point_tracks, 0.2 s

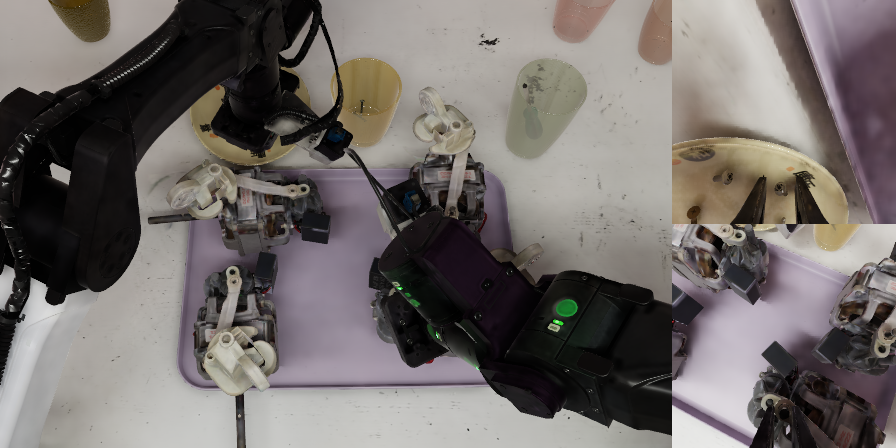R 74 65 657, -25 -9 96, 89 -40 20, 11. L -94 -108 844, -3 33 94, -43 85 -31, 18. Camera 728, 0 -44 -90
0: (466.5, 319.0, 0.541)
1: (398.5, 297.6, 0.653)
2: (425.8, 284.4, 0.660)
10: (252.8, 87.7, 0.731)
11: (254.2, 150.4, 0.838)
12: (268.4, 125.7, 0.850)

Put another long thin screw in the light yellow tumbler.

0: (466.7, 319.3, 0.541)
1: (403.5, 295.3, 0.654)
2: (421.4, 286.7, 0.658)
10: (250.9, 88.0, 0.730)
11: (253.9, 149.0, 0.837)
12: (265.6, 128.7, 0.848)
